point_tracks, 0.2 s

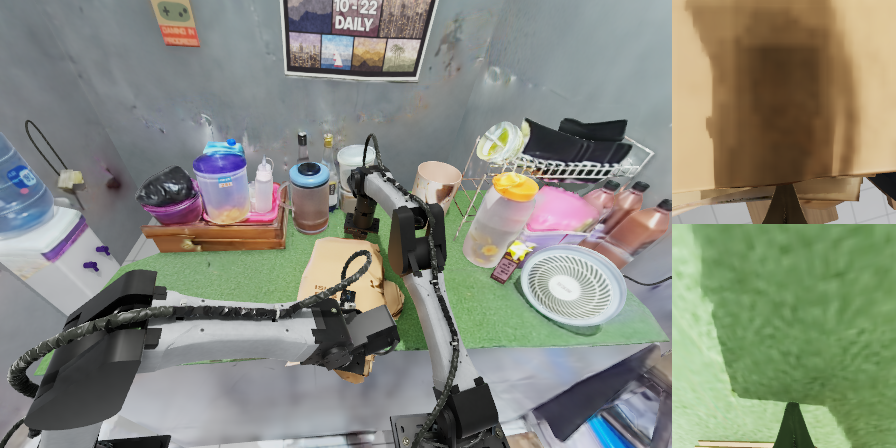R 68 59 850, -10 74 66, 98 19 -7, 0. L 12 274 580, 7 45 89, 98 13 -15, 0. Camera 637, 4 -74 -67
0: (364.2, 213.6, 0.770)
1: (354.6, 242.3, 0.851)
2: (360.9, 243.5, 0.849)
10: (337.8, 349.3, 0.474)
11: (346.1, 352.5, 0.579)
12: (337.0, 350.7, 0.582)

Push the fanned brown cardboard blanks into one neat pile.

0: (363.5, 215.4, 0.766)
1: (354.0, 245.0, 0.843)
2: (360.4, 246.3, 0.842)
10: (338.4, 344.8, 0.475)
11: (343.4, 359.5, 0.570)
12: (334.1, 357.2, 0.573)
